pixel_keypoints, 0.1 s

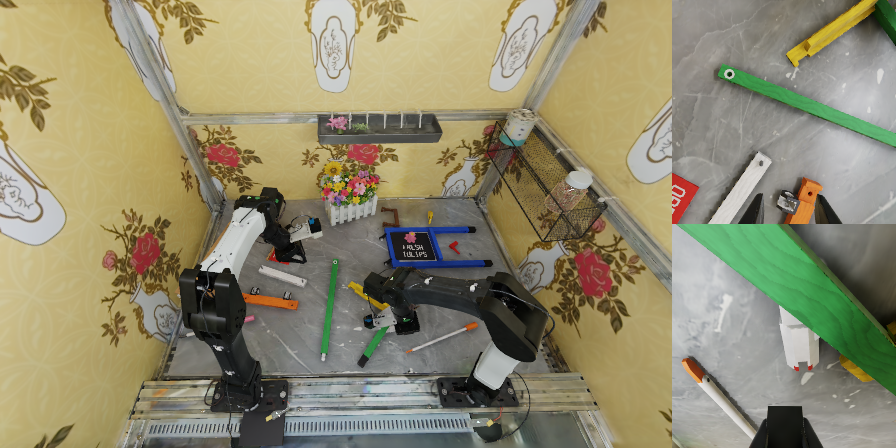R 214 303 839, 29 62 73, -7 -75 66, 18. L -102 96 832, 49 55 67, 25 65 -72, 31. Camera 889, -1 -65 -76

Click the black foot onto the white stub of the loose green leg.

R566623492571652501569643488 L441516500467559496465537504
